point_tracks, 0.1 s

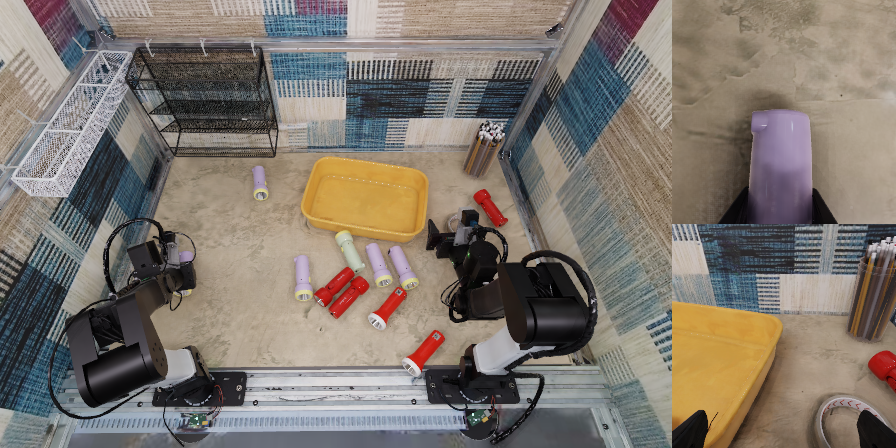R 291 -3 936, -9 -74 67, 100 -6 6, 93. L -404 127 967, -8 -7 99, 99 -12 7, 36. Camera 892, -1 -56 -83
0: (464.0, 260.4, 0.856)
1: (427.5, 224.2, 0.933)
2: (470.3, 221.7, 0.940)
10: (166.8, 282.0, 0.847)
11: (194.7, 270.4, 0.969)
12: (173.1, 273.1, 0.965)

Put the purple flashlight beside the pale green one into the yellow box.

10: (165.9, 284.2, 0.834)
11: (187.6, 274.4, 0.955)
12: (179.8, 275.5, 0.953)
